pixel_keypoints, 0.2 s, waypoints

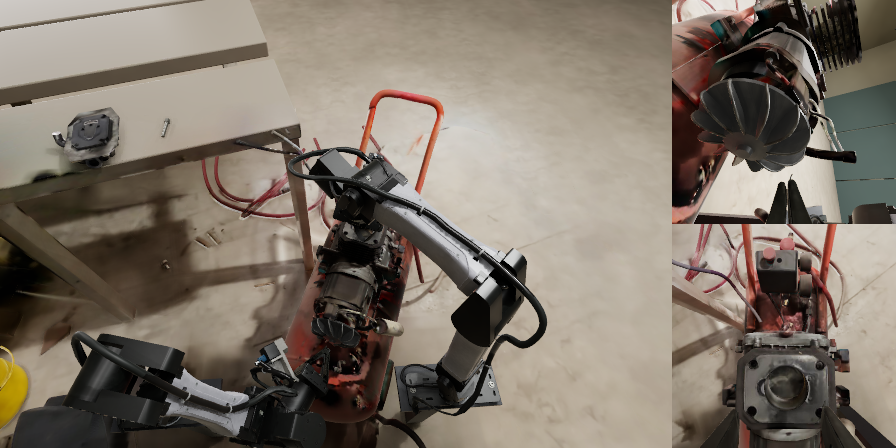R 59 -23 820, 13 5 99, 96 26 -14, 52. L -24 279 804, 46 -56 69, 44 -53 -73, 0. Camera 1363, 0 -56 -83

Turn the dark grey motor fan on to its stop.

R523476500512478499542489500 L455767518486691516481696521
